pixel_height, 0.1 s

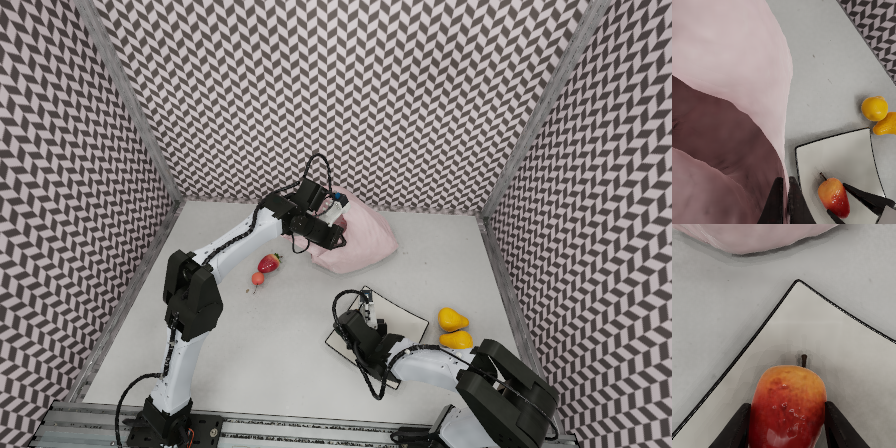R 95 832 379, 3 69 72, 100 -4 0, 49. L 32 698 550, 64 74 21, 65 -37 -66, 2. Camera 881, 2 75 66, 100 -2 0

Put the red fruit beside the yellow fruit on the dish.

R362322052502499503458 L341241184502497501523
